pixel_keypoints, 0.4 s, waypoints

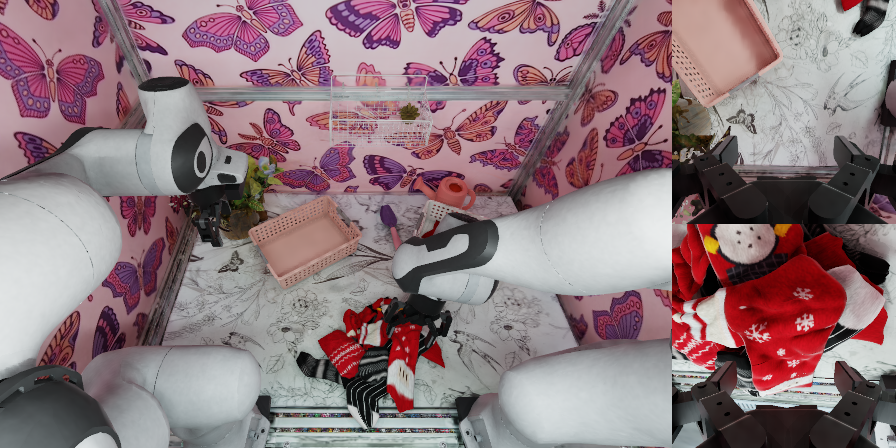R 171 270 801, -24 86 46, 97 25 4, 85. L -250 7 743, 0 64 76, 2 76 -64, 85. Camera 890, 0 -64 -77

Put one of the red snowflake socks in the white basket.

R585628518547675517588691517
